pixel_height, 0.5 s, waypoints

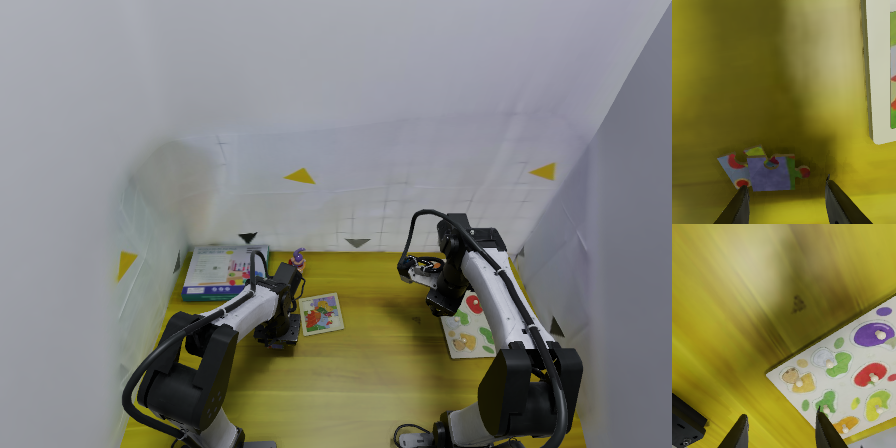R 247 739 354, 0 100 2, 53 -2 85, 38. L -123 876 323, 1 100 0, 100 -1 -6, 44. Camera 903, 1 78 62, 100 -2 0

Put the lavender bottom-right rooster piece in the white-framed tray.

R440305164500500500499 L278341014500497500501
